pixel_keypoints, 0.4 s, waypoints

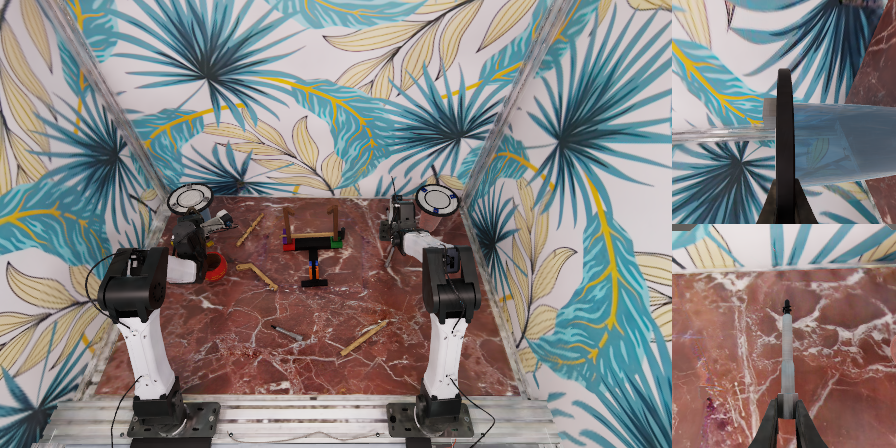R 188 13 1083, -4 -12 99, 100 1 4, 14. L -456 -41 1000, -34 -71 62, -2 66 75, 9. Camera 911, 2 -63 -78

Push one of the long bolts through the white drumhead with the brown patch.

R563519436545514439551513442 L356511467354471463352465470
